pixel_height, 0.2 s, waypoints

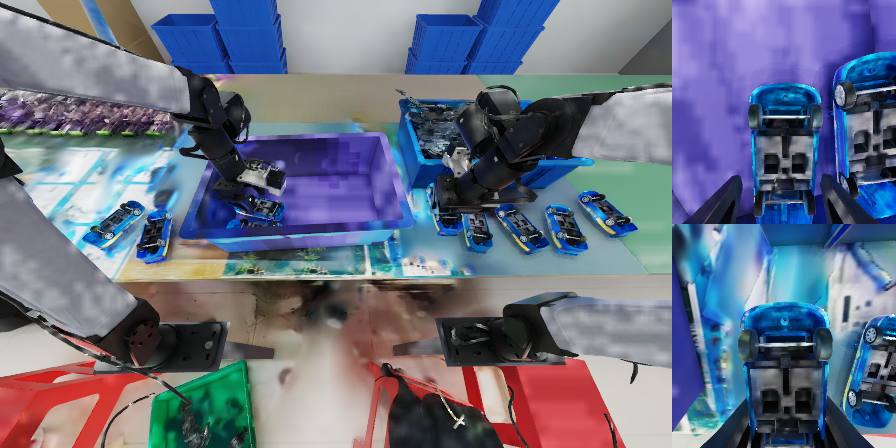R 249 366 282, 0 97 26, 100 0 -2, 50. L -200 402 332, 19 98 -7, -24 -2 -97, 63. Camera 458, 1 84 55, 100 -1 0

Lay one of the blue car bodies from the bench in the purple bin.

R456188159499490499487 L245185116500497499501
